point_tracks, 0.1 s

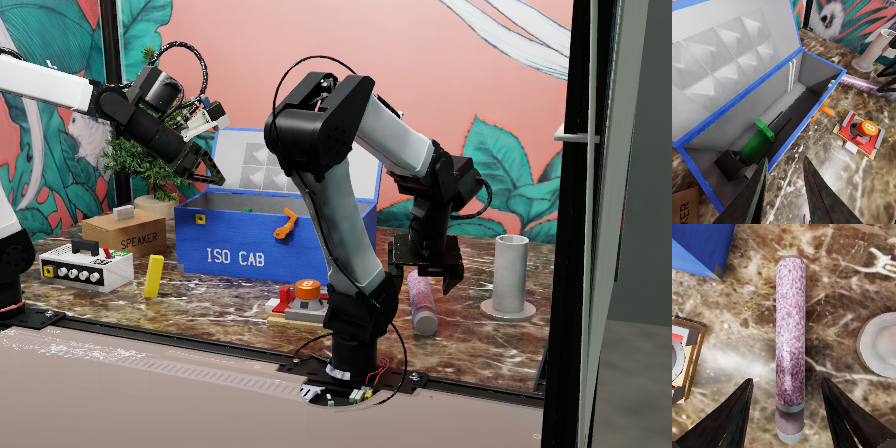R 139 103 1319, 0 74 68, 100 2 -2, 70. L -219 -83 1475, 72 51 47, 41 24 -88, 38. Camera 518, 0 -96 -27
0: (427.4, 233.9, 1.238)
1: (394.1, 287.0, 1.320)
2: (449.4, 288.3, 1.318)
10: (161.3, 141.1, 1.418)
11: (219.9, 181.3, 1.450)
12: (211.1, 175.1, 1.500)

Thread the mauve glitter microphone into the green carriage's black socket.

0: (428.6, 240.6, 1.245)
1: (396.0, 292.6, 1.328)
2: (451.3, 293.4, 1.326)
10: (161.4, 141.0, 1.418)
11: (220.0, 181.2, 1.449)
12: (211.1, 174.9, 1.501)
